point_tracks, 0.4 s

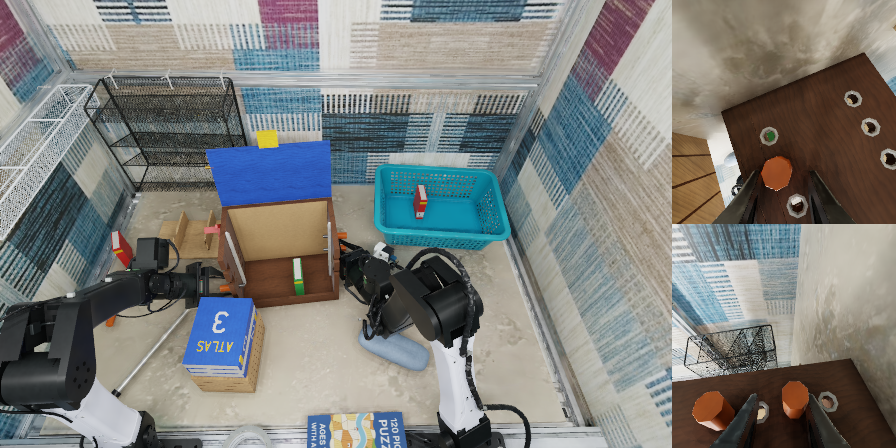R 11 63 978, -47 -60 65, -2 74 67, 35. L -261 148 907, 73 10 68, -9 -97 24, 35. Camera 876, 0 -63 -78
0: (364.2, 280.5, 0.901)
1: (340.4, 240.8, 0.960)
2: (339.8, 255.5, 0.997)
10: (176.7, 285.9, 0.826)
11: (227.2, 274.2, 0.914)
12: (227.5, 297.2, 0.900)

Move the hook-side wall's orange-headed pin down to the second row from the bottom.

0: (371.9, 290.9, 0.887)
1: (346.9, 252.3, 0.955)
2: (347.0, 268.2, 0.989)
10: (161.4, 286.7, 0.806)
11: (212.3, 273.2, 0.900)
12: (211.8, 297.1, 0.892)
